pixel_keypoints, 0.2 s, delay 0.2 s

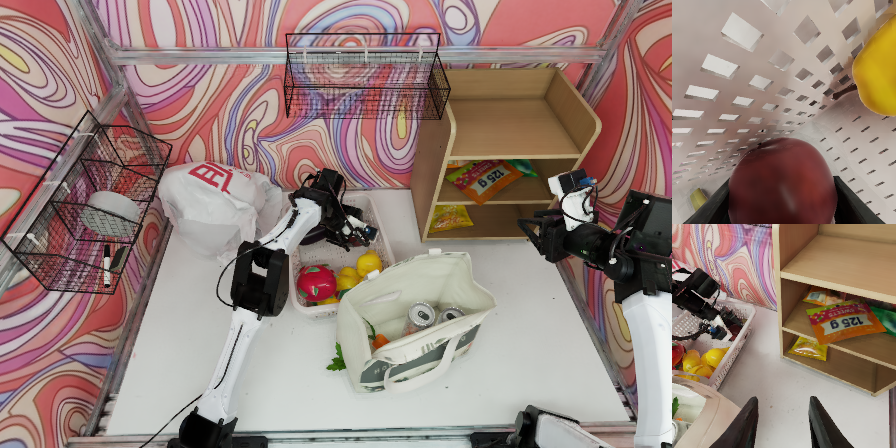R 364 -8 700, -39 -34 85, 90 -33 28, 34. L 53 27 1060, 54 35 76, -40 91 -14, 64. Camera 872, -1 -65 -76

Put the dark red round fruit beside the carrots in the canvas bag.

R757531500682502499706486501 L495488452516528456522493459
